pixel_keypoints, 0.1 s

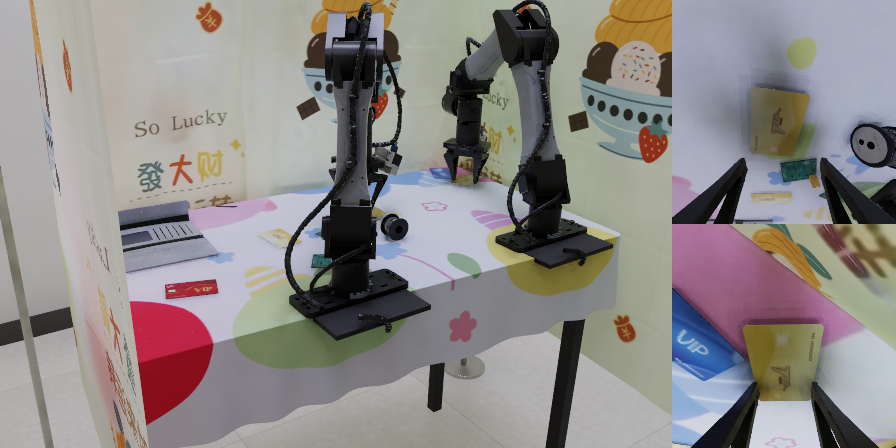R 315 -114 1648, -1 94 34, 87 17 -46, 52. L 45 -50 1402, 0 94 33, 62 26 -74, 75. Camera 523, 0 -93 -37

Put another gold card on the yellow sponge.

R625345483609417480635420489 L507377474527469480488457472
